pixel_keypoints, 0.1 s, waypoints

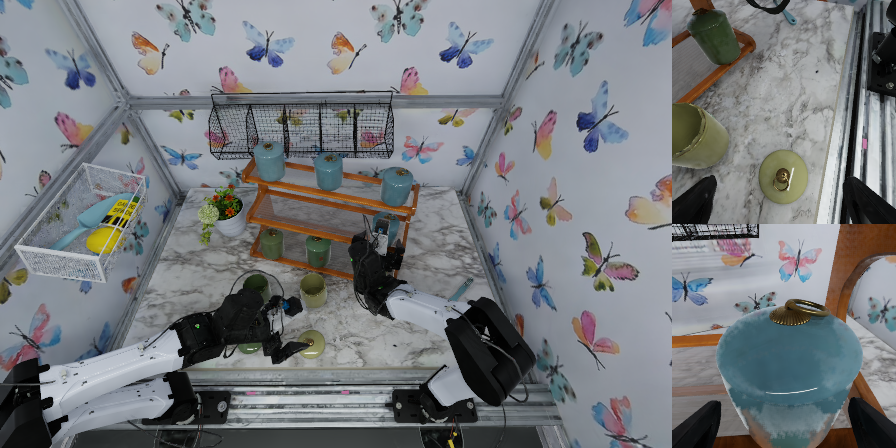R 127 42 850, 30 -56 77, 95 25 -19, 89. L -90 252 736, 76 18 63, 32 73 -60, 88. Camera 872, 0 -63 -78

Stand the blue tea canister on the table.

R537557515528508516568526508 L418657500469688497458622503
